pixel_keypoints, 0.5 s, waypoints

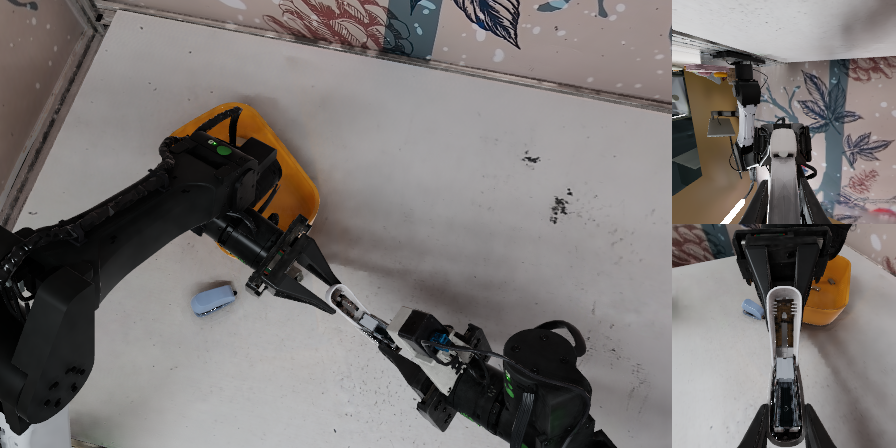R 69 135 595, -70 -30 66, 59 -75 29, 27. L -5 85 612, 81 59 -1, 57 -77 28, 24. Camera 760, 0 -36 -93

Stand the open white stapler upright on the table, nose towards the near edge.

R653756500556685506566664493 L411518495503586489485628489
